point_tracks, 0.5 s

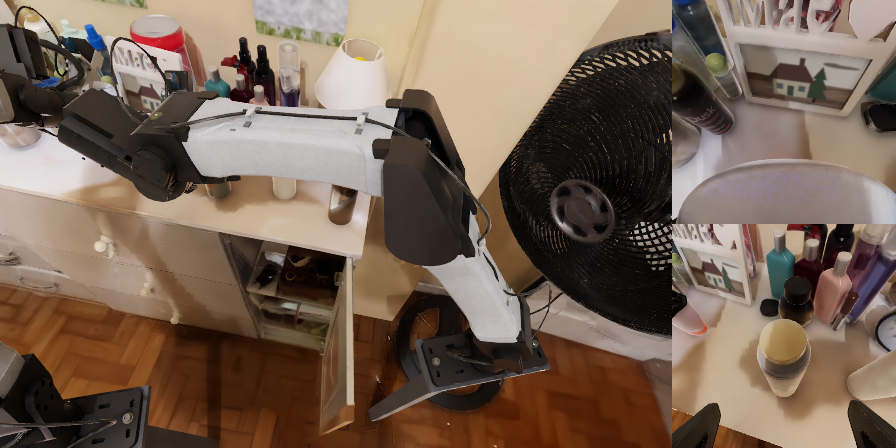R -221 -117 542, -15 -34 93, 99 -3 15, 91. L -438 -214 649, 1 -26 97, 99 14 2, 74. Camera 557, 9 -57 -82
0: (178.4, 165.3, 0.430)
1: (163.5, 152.1, 0.534)
2: (235.2, 152.0, 0.550)
10: (60.6, 109.4, 0.533)
11: (134.8, 117.5, 0.650)
12: (86.4, 110.5, 0.648)

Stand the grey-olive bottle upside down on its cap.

0: (178.2, 165.4, 0.430)
1: (163.2, 152.1, 0.534)
2: (235.5, 152.0, 0.550)
10: (59.7, 112.0, 0.533)
11: (138.2, 120.7, 0.652)
12: (79.6, 113.3, 0.648)
